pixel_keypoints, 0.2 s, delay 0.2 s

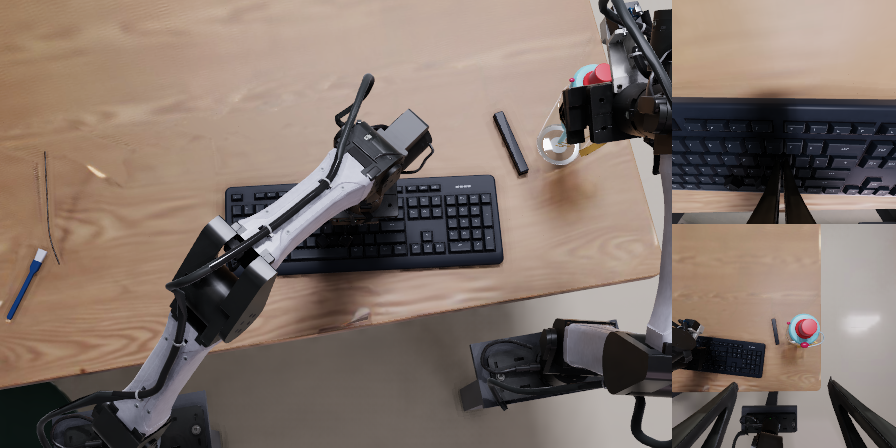R 324 -143 954, -6 -19 98, 99 -17 3, 92. L 34 -15 1207, -3 27 96, 100 -5 5, 2. Camera 1185, 0 -29 -96

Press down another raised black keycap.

R810332500 L526441471533473474516475475
